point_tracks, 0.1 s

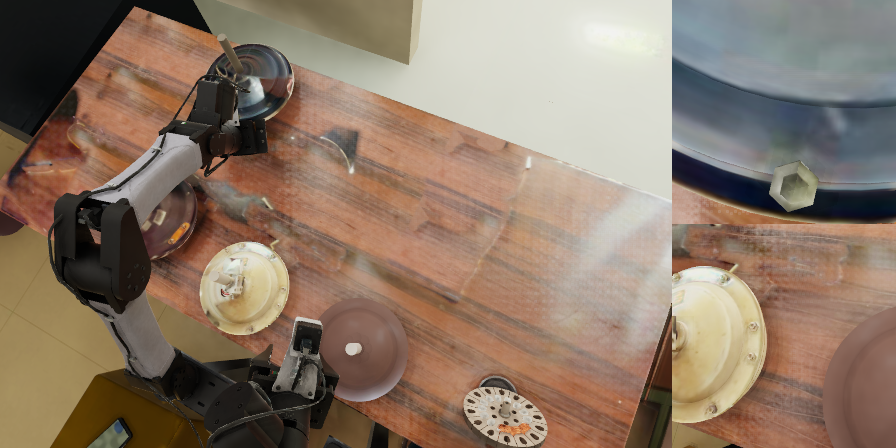R -60 190 609, -1 -40 92, 97 23 11, 67. L -206 -187 930, 8 -21 97, 99 -9 -10, 92. Camera 851, -12 -27 -96
0: (285.9, 426.5, 0.499)
1: (264.4, 350.9, 0.605)
2: (323.4, 362.5, 0.614)
10: (223.5, 139.7, 0.813)
11: (266.8, 135.8, 0.925)
12: (217.2, 141.2, 0.935)

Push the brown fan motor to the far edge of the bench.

0: (286.4, 427.3, 0.500)
1: (265.8, 351.7, 0.606)
2: (324.4, 364.1, 0.615)
10: (222.8, 140.2, 0.811)
11: (266.3, 136.4, 0.923)
12: (216.6, 142.2, 0.934)
